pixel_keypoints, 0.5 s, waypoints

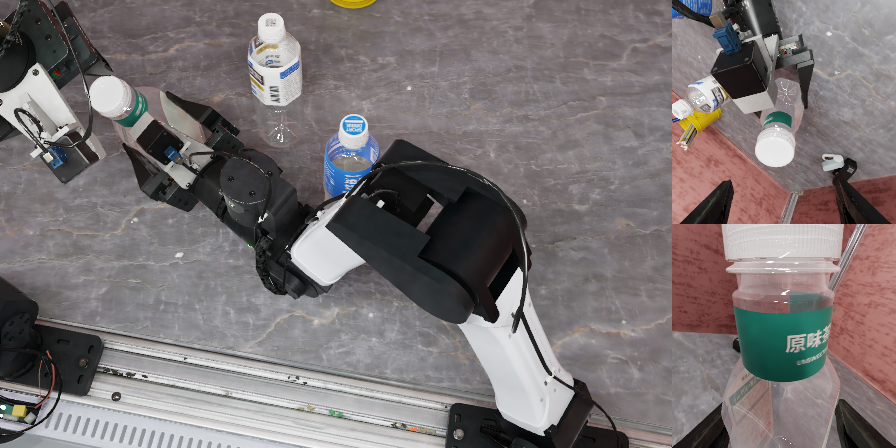R -208 -113 834, -73 -63 26, 65 -76 -2, 68. L -251 -127 689, 26 10 96, -80 57 16, 70. Camera 847, 1 -44 -90

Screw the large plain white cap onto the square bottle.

R363450551285374551329332573 L146227491206339493273235489
